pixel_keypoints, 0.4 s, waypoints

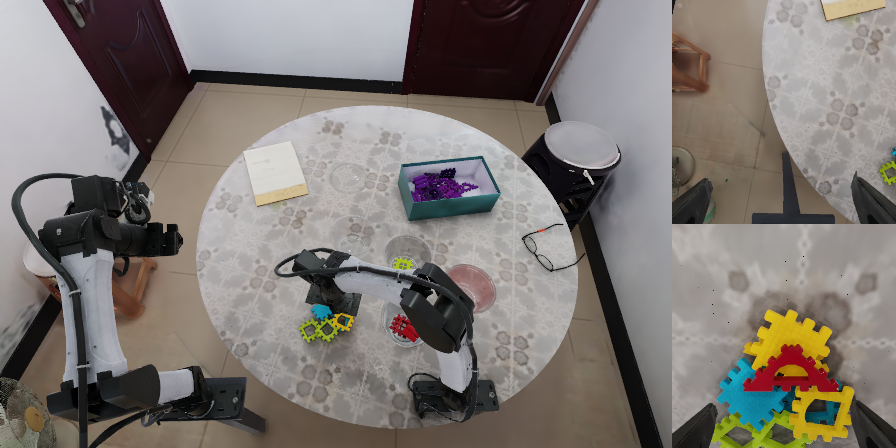R -6 217 977, 2 46 89, 96 23 -14, 90. L -387 40 777, 2 10 99, 100 -6 -1, 92. Camera 980, -2 -56 -83

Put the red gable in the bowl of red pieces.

R498600518480612517520629512 L289523500348526500297530500
